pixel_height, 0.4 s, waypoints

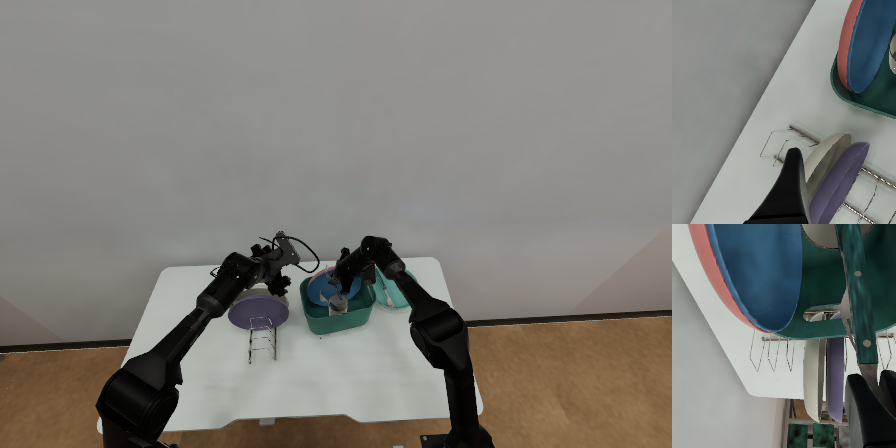R 5 792 535, -52 85 10, -2 11 -99, 9. L -140 684 493, 19 78 59, 55 41 -72, 68. Camera 1056, 1 72 70, 100 -2 0

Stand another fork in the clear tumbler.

R333287220502493502491 L280269372500500500501
